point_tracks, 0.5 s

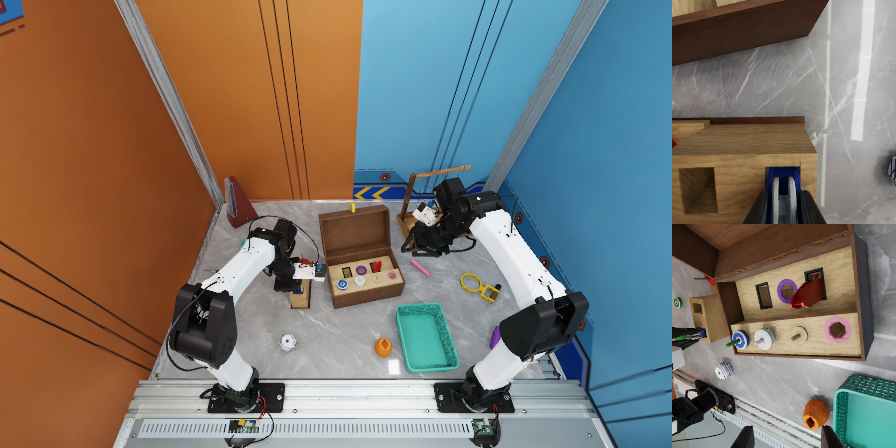R 206 75 768, -51 47 72, 86 33 39, 38. L -117 195 851, 27 64 72, -1 75 -66, 19. Camera 879, -1 -65 -76
0: (443.9, 231.5, 0.681)
1: (401.9, 247.8, 0.756)
2: (417.7, 253.8, 0.779)
10: (282.1, 266.5, 0.765)
11: (297.3, 292.8, 0.838)
12: (298.6, 281.4, 0.864)

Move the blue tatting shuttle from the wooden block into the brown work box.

0: (483.3, 265.6, 0.635)
1: (427.3, 261.8, 0.660)
2: (430.4, 275.9, 0.697)
10: (281.9, 267.4, 0.768)
11: (297.6, 290.4, 0.848)
12: (298.1, 284.6, 0.861)
